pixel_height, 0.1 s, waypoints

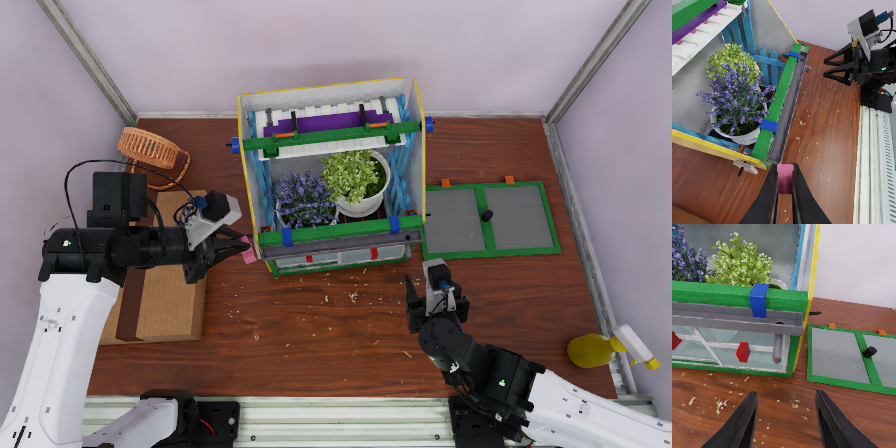R 155 715 224, -17 37 92, 98 -6 20, 50. L -157 598 247, 79 56 26, 36 -7 -93, 12. Camera 875, -1 91 42, 100 1 0

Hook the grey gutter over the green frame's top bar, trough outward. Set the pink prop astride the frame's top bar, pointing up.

R434279149491496493501 L262226291505506498488
